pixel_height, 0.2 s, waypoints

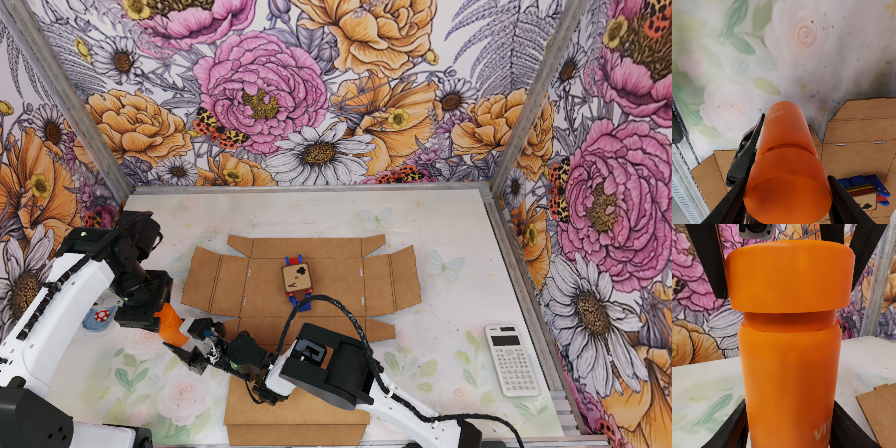R -346 798 352, -92 -13 37, 37 -1 93, 53. L -352 711 352, 0 100 4, 4 -4 100, 54. Camera 897, 0 77 63, 100 0 0

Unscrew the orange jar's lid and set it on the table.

R176332105501499502459 L156314204509497497493
